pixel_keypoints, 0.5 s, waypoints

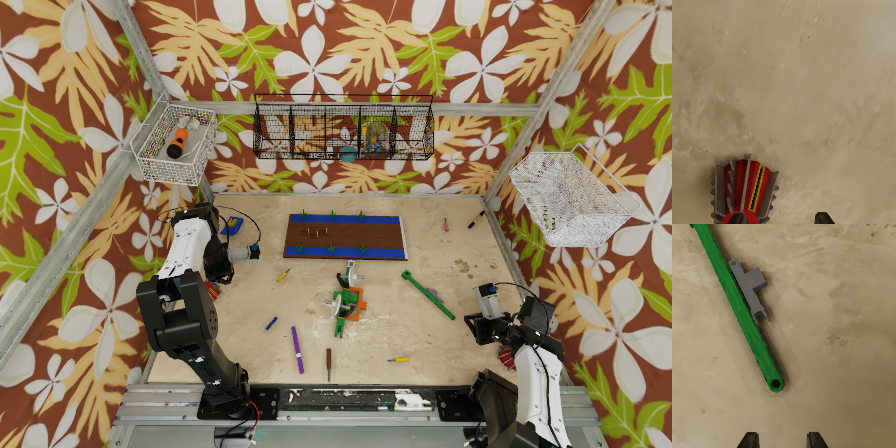R 382 267 816, -24 1 97, 96 -12 24, 23. L -320 152 842, 0 66 75, 36 70 -61, 34. Camera 874, 1 -63 -78

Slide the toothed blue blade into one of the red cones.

R687650502652632511664632500 L364534510369586498366561501
